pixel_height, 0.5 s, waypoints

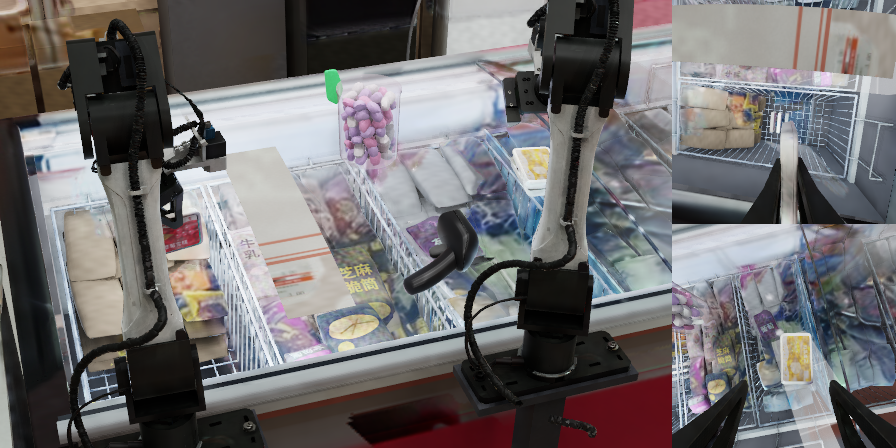R 303 821 1438, -8 84 54, 100 3 9, 84. L -225 866 1248, 32 92 22, 40 8 -91, 15. Camera 1351, 0 58 82, 100 0 0

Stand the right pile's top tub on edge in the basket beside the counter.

R546135508491500497502 L169259416504511506498
